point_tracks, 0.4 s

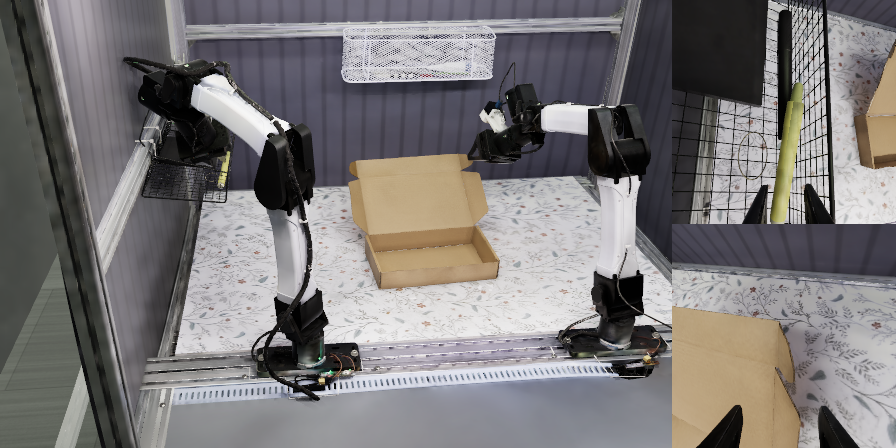R 359 -167 1671, -47 28 83, 88 6 48, 51. L -244 -133 1371, 16 39 91, 96 -28 -5, 23. Camera 889, 0 -87 -50
0: (513.3, 138.6, 1.571)
1: (468.8, 155.8, 1.654)
2: (490.7, 158.8, 1.688)
10: (196.1, 128.8, 1.262)
11: (226.7, 155.9, 1.370)
12: (206.7, 162.0, 1.372)

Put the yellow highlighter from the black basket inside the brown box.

0: (513.3, 138.6, 1.571)
1: (469.0, 155.8, 1.655)
2: (490.6, 158.8, 1.688)
10: (197.2, 139.5, 1.285)
11: (228.2, 170.5, 1.387)
12: (208.5, 176.9, 1.389)
